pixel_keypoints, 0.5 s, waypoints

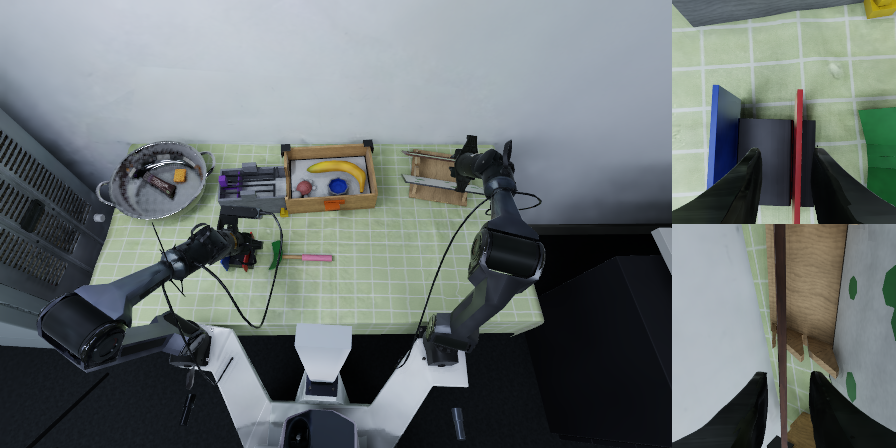R 326 -165 960, -6 -21 97, -15 97 20, 21. L -248 46 920, 2 3 100, 100 8 -2, 26. Camera 938, 2 -46 -89

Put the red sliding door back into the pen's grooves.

R638414500620401501617419499 L393533496418530496397527497
